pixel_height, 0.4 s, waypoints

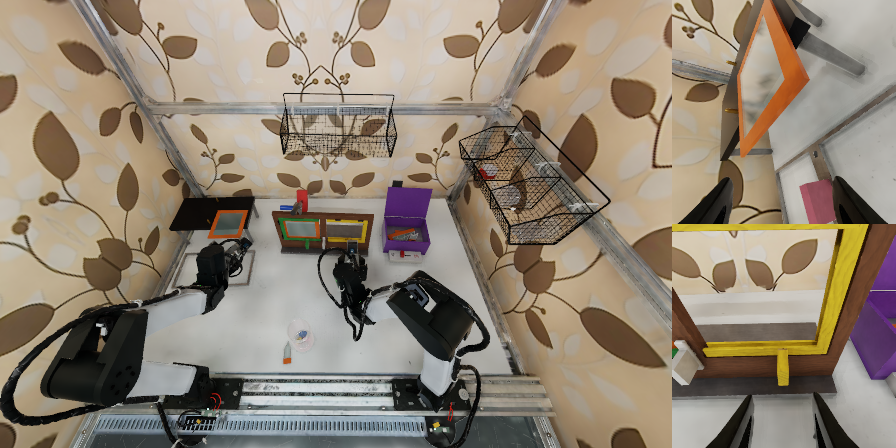R 50 716 444, 5 27 96, 100 -1 -5, 41. L -391 691 445, -34 42 84, 49 84 -22, 68. Camera 801, 0 78 63, 100 0 0

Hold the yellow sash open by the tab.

R351255085500500500499 L221246122521516542501
